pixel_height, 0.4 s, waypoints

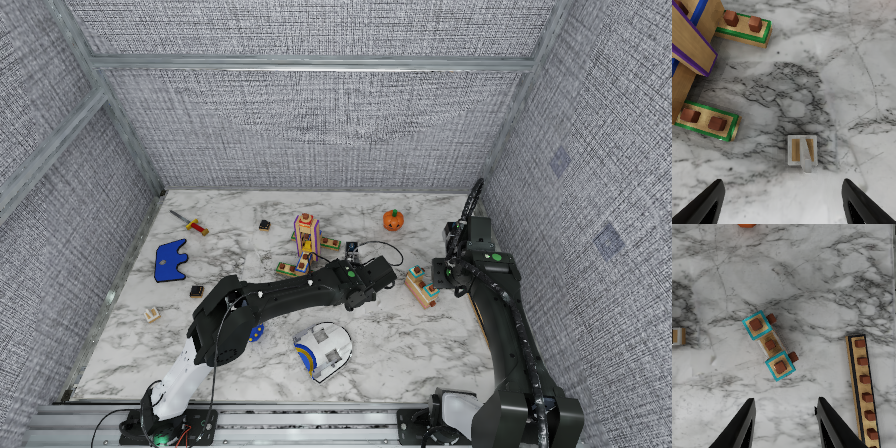R 266 693 417, 1 88 47, 100 0 -1, 44. L 40 798 451, -2 81 59, 100 2 0, 84. Camera 869, 0 77 64, 100 -1 0

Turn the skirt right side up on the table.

R445275176500500500501 L291250185492488501501
